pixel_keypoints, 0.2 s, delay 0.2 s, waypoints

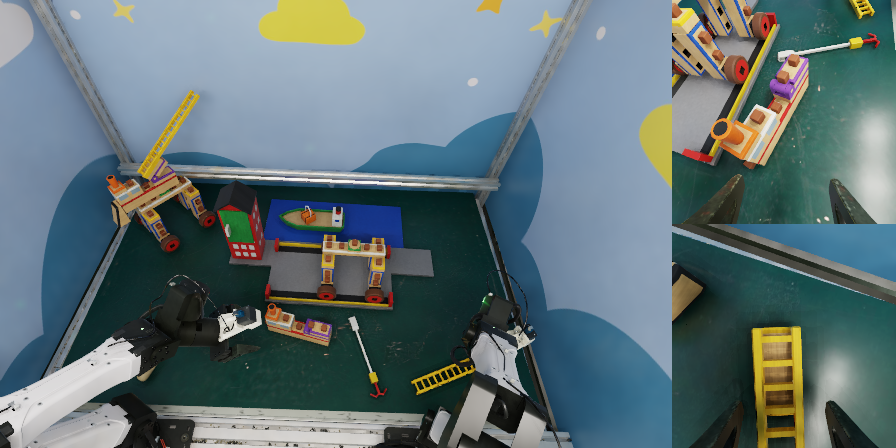R 367 325 872, 41 47 79, 32 73 -60, 57. L -185 245 811, 73 22 65, 21 83 -52, 61. Camera 901, 3 -62 -78

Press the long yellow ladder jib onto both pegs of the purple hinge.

R647687514640677516660725514 L367660501420692497417635503
